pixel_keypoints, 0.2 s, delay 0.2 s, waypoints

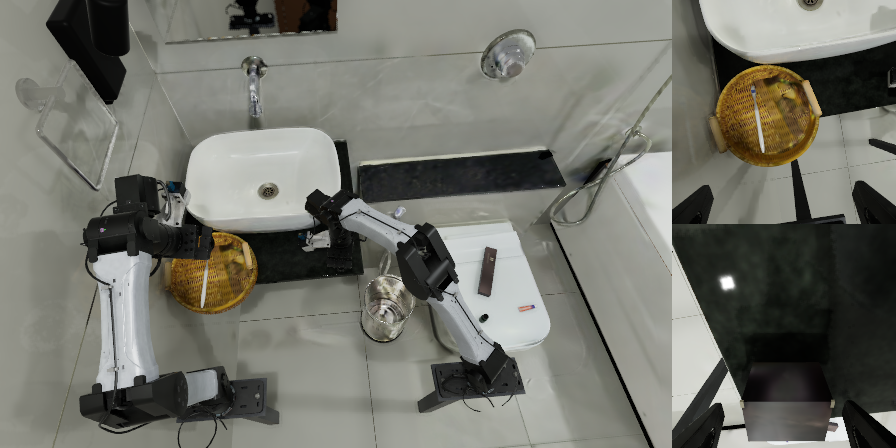R 17 89 1052, 4 53 85, 9 -85 52, 83. L -315 41 787, 4 11 99, 100 5 -4, 95. Camera 986, -2 -52 -86

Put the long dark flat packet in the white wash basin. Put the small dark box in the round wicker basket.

R536499441529560446540508449 L376514576417548552379516570
